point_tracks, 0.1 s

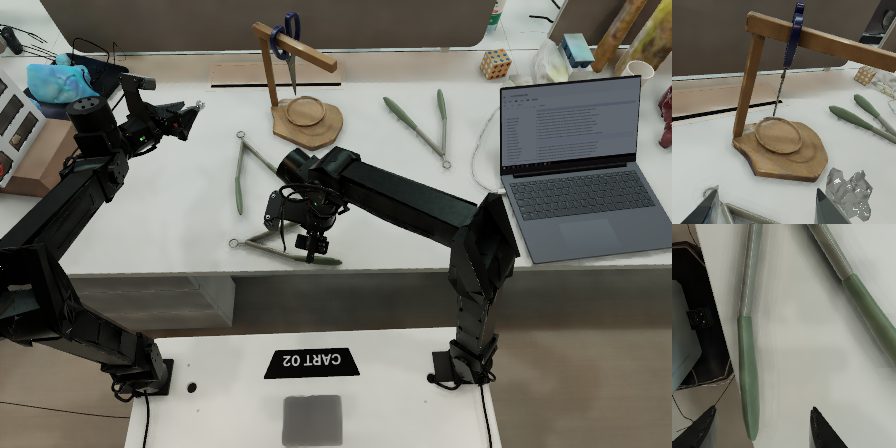R -47 26 844, -19 42 89, 18 -88 45, 46. L -294 -228 815, 58 -58 57, 81 31 -50, 46. Camera 847, 0 -48 -88
0: (322.2, 210.5, 0.737)
1: (309.7, 251.3, 0.829)
2: (316.2, 222.5, 0.858)
10: (135.5, 136.4, 0.746)
11: (198.1, 111.3, 0.799)
12: (177.1, 105.7, 0.831)

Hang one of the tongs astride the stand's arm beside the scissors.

0: (324.4, 215.3, 0.734)
1: (314.5, 257.2, 0.825)
2: (320.3, 228.3, 0.856)
10: (135.5, 136.3, 0.746)
11: (198.1, 111.3, 0.799)
12: (177.1, 105.6, 0.831)
